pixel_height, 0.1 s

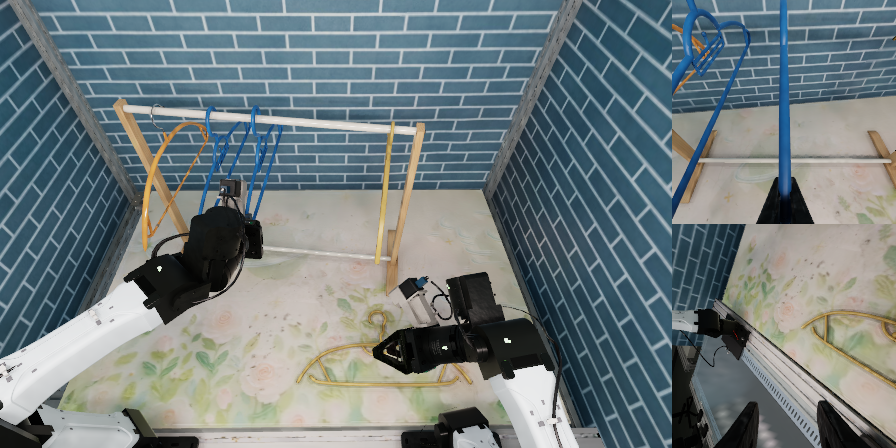R 93 643 258, -76 63 17, 63 65 42, 41. L -170 550 483, 9 36 93, 100 -1 -10, 7. Camera 881, 1 76 65, 100 -1 0

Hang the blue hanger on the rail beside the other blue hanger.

R386351237500500500501 L250222319501503500493
